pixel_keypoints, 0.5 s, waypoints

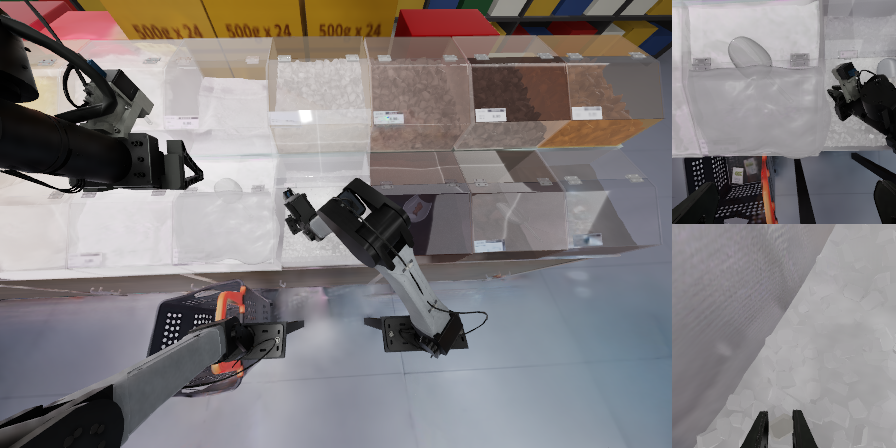R -161 -24 738, -48 -14 87, 80 -49 36, 16. L -283 -83 320, -2 -5 100, 100 -3 2, 92. Camera 570, 1 -43 -90

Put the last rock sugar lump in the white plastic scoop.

R473499443460495455465491450 L239392500
